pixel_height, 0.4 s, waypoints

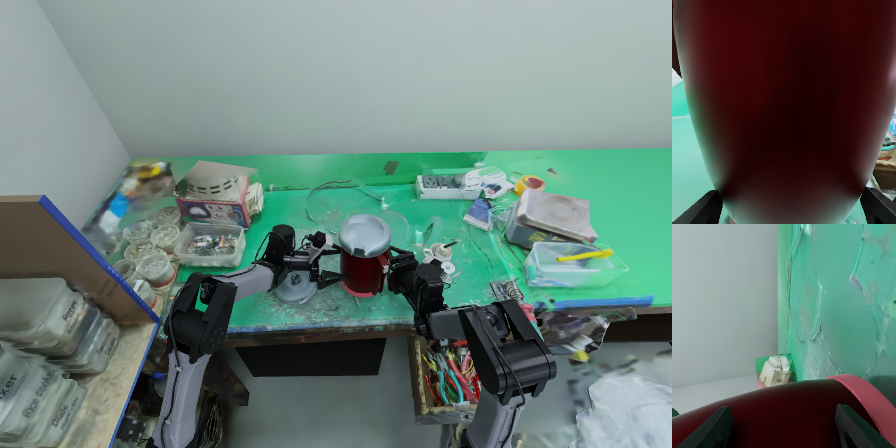R 145 745 545, -35 21 91, 3 98 -21, 70. L 3 743 530, 98 17 5, 5 -2 -100, 92. Camera 872, -1 74 68, 100 2 0

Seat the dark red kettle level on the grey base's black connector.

R382259142501492501499 L347261155505503498500
